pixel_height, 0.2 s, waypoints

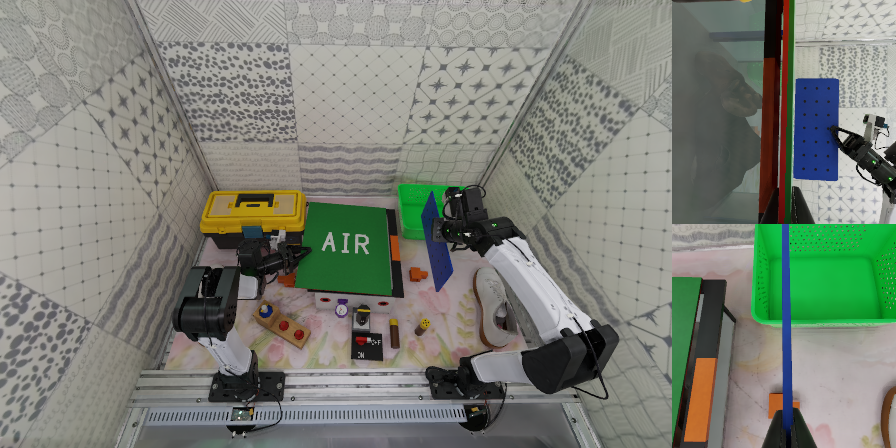R 322 626 496, 2 76 65, 100 1 -4, 5. L -79 736 486, 89 8 44, 9 -100 0, 6. Camera 886, 2 77 63, 100 -2 0

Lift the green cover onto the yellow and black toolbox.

R440229260500500500495 L307247175502500502494
